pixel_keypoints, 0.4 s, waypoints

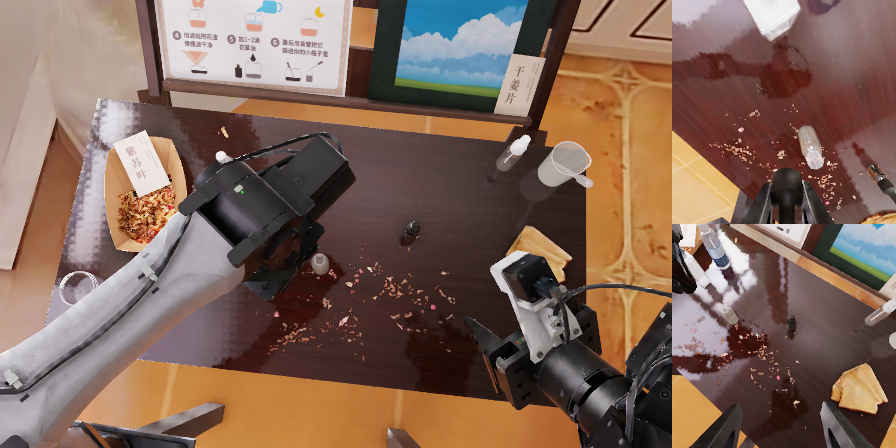R 171 92 546, -36 -39 85, 86 -49 14, 59. L -65 45 648, 2 22 98, 60 -78 16, 22. Camera 760, 0 -25 -97

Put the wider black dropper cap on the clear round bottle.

R745739500627660500690600501 L478507485487526487476562485
